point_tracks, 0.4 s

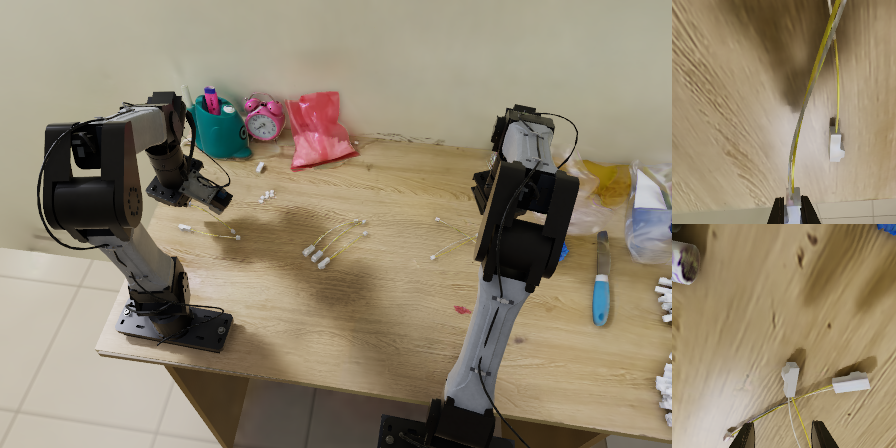R 299 -12 1016, 1 54 84, 24 81 -53, 33. L -303 -47 1040, -5 48 88, -39 80 -45, 9. Camera 874, 0 -59 -81
0: (504.8, 180.4, 0.915)
1: (483.5, 207.3, 1.030)
2: (494.4, 229.3, 1.002)
10: (170.5, 166.4, 0.935)
11: (180.6, 206.5, 1.034)
12: (188.3, 195.1, 1.047)

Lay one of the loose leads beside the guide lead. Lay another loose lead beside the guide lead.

0: (499.7, 192.3, 0.952)
1: (479.9, 222.3, 1.061)
2: (490.3, 239.8, 1.034)
10: (198.4, 169.9, 0.920)
11: (210.8, 209.8, 1.019)
12: (213.3, 200.1, 1.030)
